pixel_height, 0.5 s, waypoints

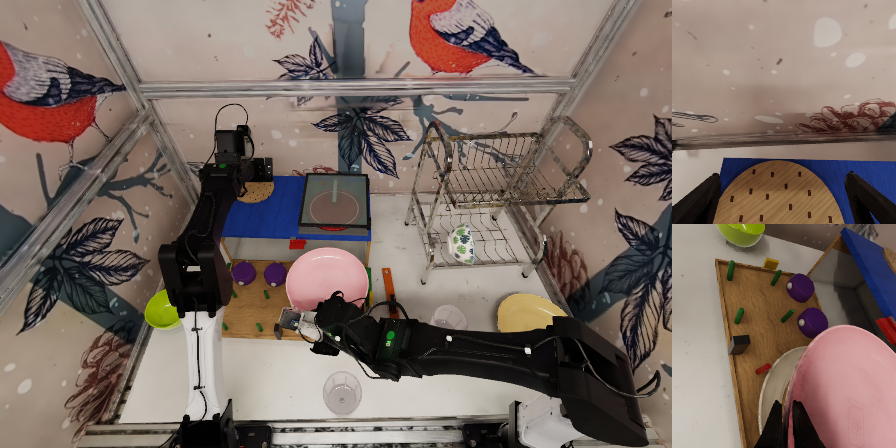R -65 641 268, -62 58 52, 29 -45 84, 6. L -250 577 703, 1 58 82, 100 1 -2, 89. Camera 797, -1 77 64, 100 1 0

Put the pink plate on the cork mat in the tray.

R307319143499497499494 L254167222500500500501
